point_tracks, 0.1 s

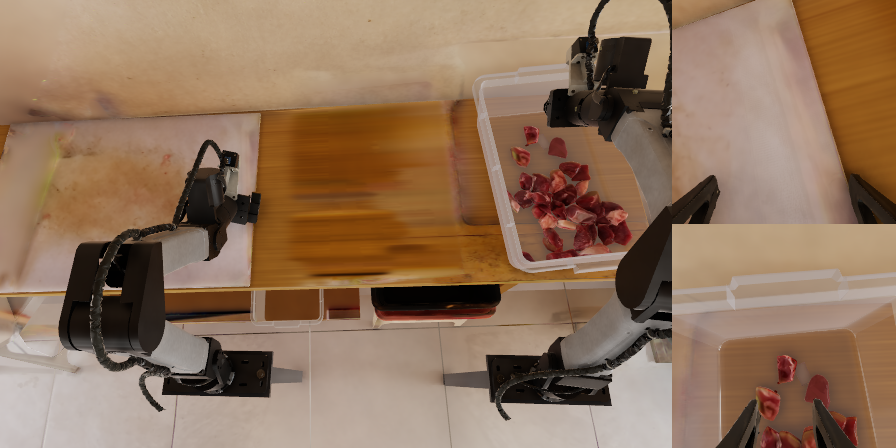R 427 -225 818, 5 -28 96, 100 -2 -6, 39. L -226 -71 948, 3 -41 91, 98 19 5, 93. Camera 872, -7 -34 -94
0: (591.2, 108.3, 0.703)
1: (543.1, 107.3, 0.820)
2: (574.6, 106.2, 0.816)
10: (219.0, 212.8, 0.839)
11: (259.3, 197.0, 0.951)
12: (208.8, 187.0, 0.945)

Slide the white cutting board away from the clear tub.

0: (601.5, 103.4, 0.677)
1: (550.7, 100.8, 0.793)
2: (583.6, 99.8, 0.789)
10: (204.7, 216.1, 0.839)
11: (245.8, 202.2, 0.954)
12: (195.7, 189.7, 0.944)
